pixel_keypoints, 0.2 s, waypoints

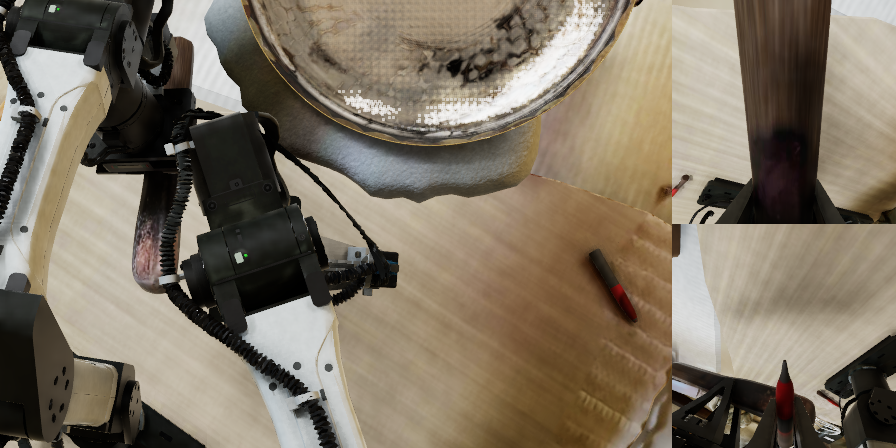R -74 29 872, -13 3 99, -8 100 -4, 12. L -163 -58 960, 16 32 93, 99 -2 -16, 34. Camera 1058, 0 -25 -97

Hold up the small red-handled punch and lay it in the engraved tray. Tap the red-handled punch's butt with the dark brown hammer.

R458562459454534465453570466 L281340523329414526309414519
